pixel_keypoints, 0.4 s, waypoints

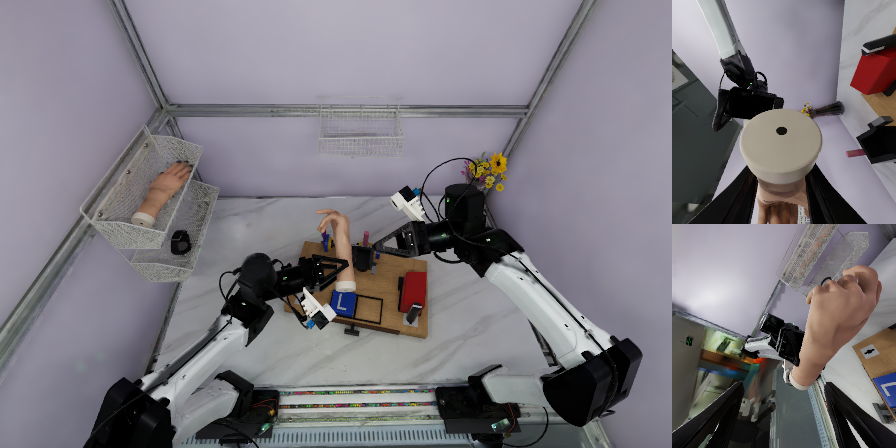R 93 46 620, -99 17 2, 4 14 99, 80. L 13 98 663, 96 -23 14, -4 39 92, 46. Camera 883, 1 -63 -77

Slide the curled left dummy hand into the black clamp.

R600519500547530494541535504 L457582473511564408511564468
